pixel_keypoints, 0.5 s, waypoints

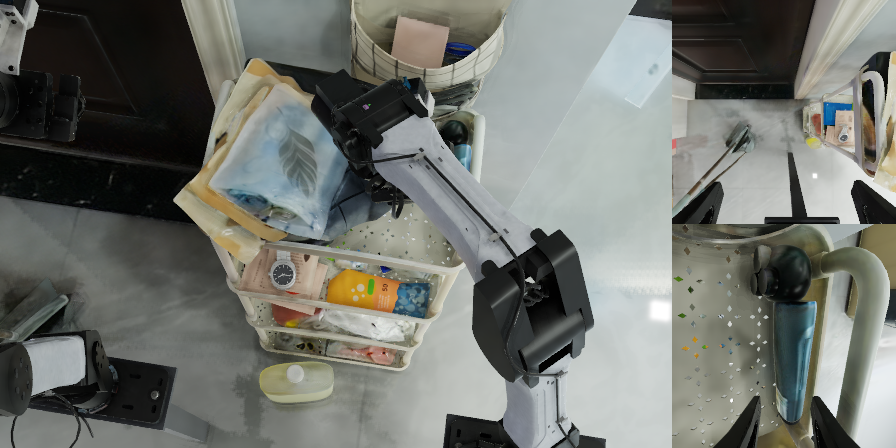R 129 -50 1001, 47 14 87, 88 -7 -47, 38. L -329 -136 857, 6 -14 99, 99 15 -4, 94. Camera 1299, 0 -32 -95

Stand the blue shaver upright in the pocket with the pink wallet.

R579413536596456528635449529 L148313500254326500151303500
